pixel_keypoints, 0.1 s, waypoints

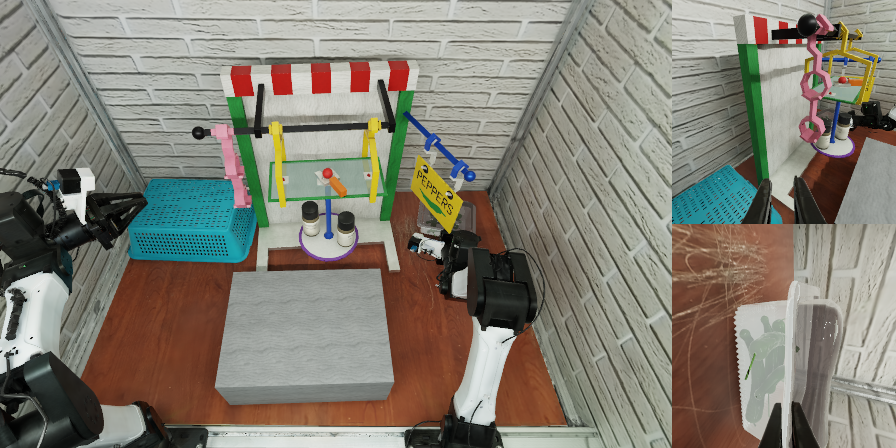R 315 25 1063, 9 -52 85, 5 -85 -53, 7. L -378 -43 707, 77 -49 42, 64 60 -47, 15. Camera 903, 1 -62 -78

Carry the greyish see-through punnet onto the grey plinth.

R617552498609516494610508497 L244526499314486502308473493
